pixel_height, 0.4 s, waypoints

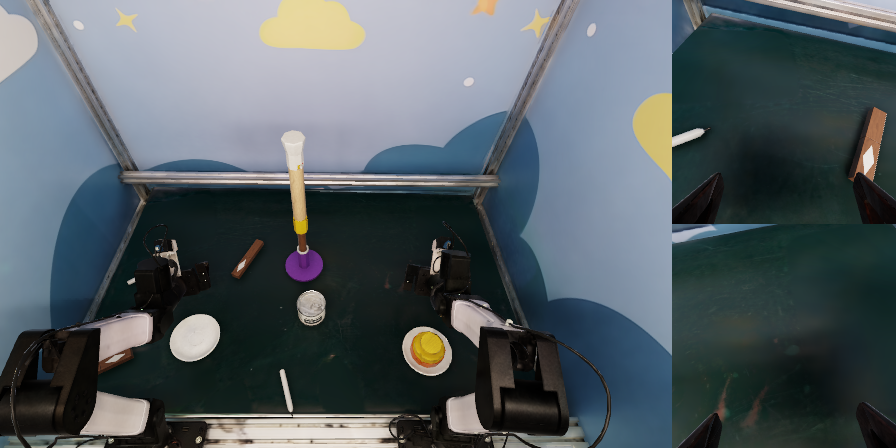R 259 802 496, -4 67 74, 99 12 -6, 98. L -372 794 498, -5 52 85, 98 -12 13, 99. Camera 885, 2 77 64, 100 -2 0

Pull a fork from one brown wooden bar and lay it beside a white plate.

R451278202450493492500 L162273188445511504500
